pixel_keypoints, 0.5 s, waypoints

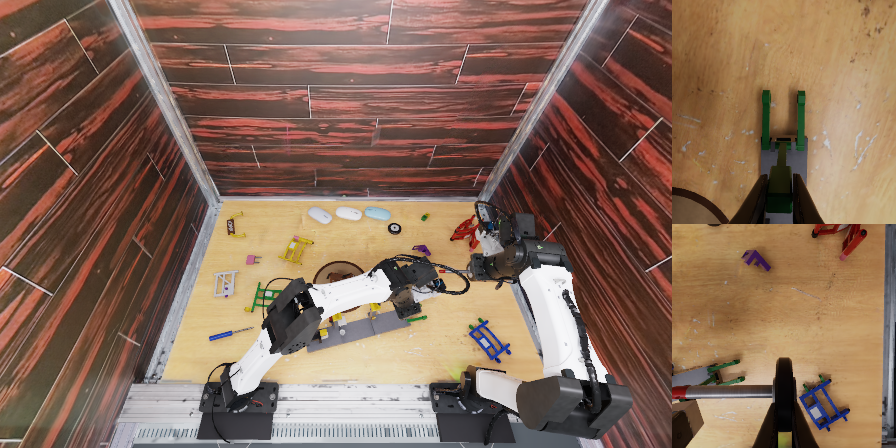R 381 126 766, 0 28 96, 100 2 0, 12. L 213 244 842, 35 50 79, 25 76 -59, 16. Camera 911, 0 -62 -78

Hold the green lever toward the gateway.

R666560500637570500644570500 L555609507567632507563619500
